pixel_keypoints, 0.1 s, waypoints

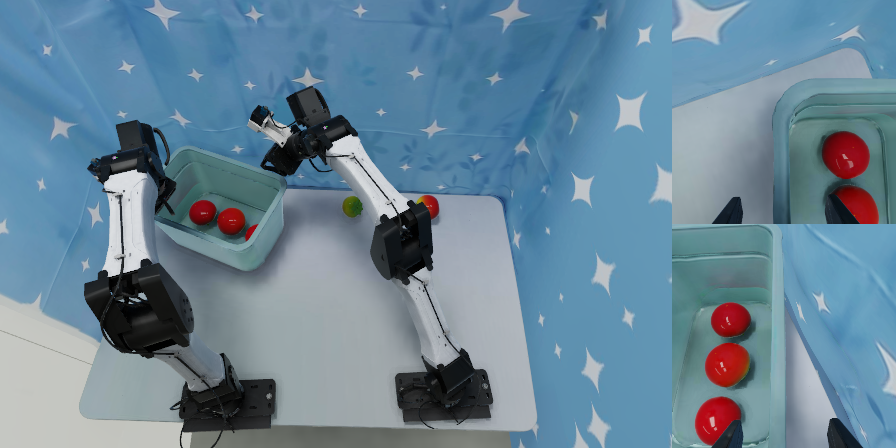R -154 -155 909, -70 11 71, 40 -76 51, 50. L -410 -39 844, -42 24 88, 40 -82 41, 49. Camera 915, -2 -52 -85

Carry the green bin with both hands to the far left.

done
